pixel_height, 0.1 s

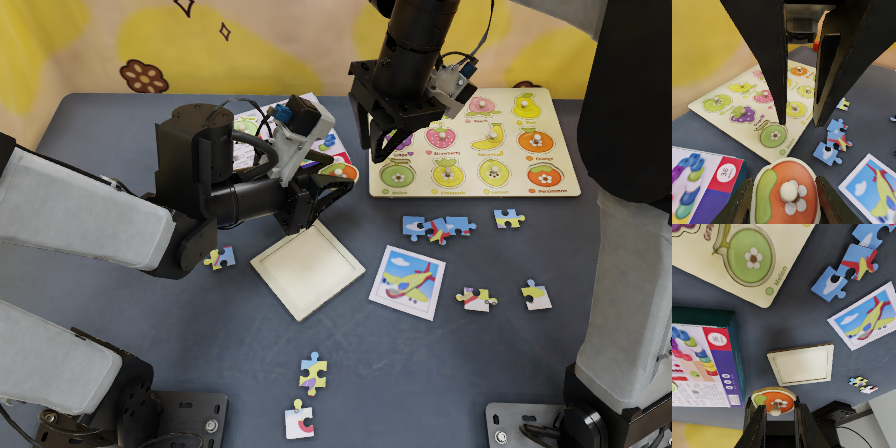R 35 433 385, -24 96 -16, 49 -2 -87, 23. L -14 462 369, 81 35 48, 53 -4 -85, 44. Camera 564, -2 84 54, 100 3 0

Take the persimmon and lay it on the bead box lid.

R432139119500521500507 L299155103495503514496
